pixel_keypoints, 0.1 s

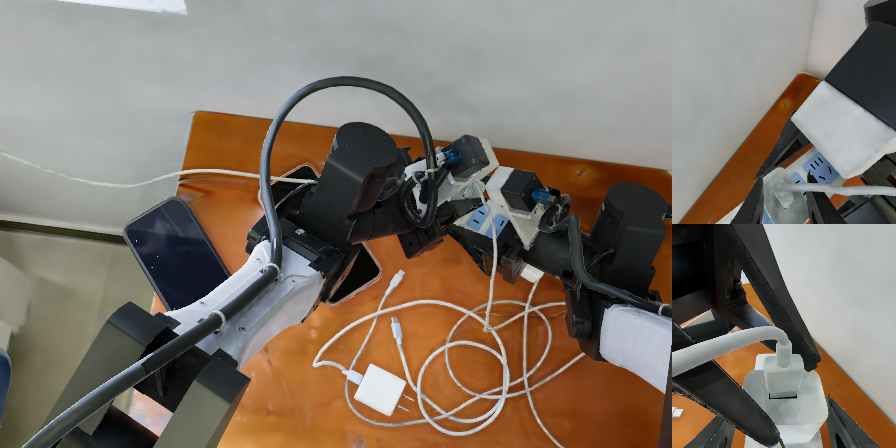R 148 -22 840, -78 -44 44, 57 -78 24, 61. L 143 -37 792, 85 -18 50, 35 89 -28, 28. Camera 846, 0 -28 -96

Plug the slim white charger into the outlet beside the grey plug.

R725537493609511491648422493 L533478490636482490616418492
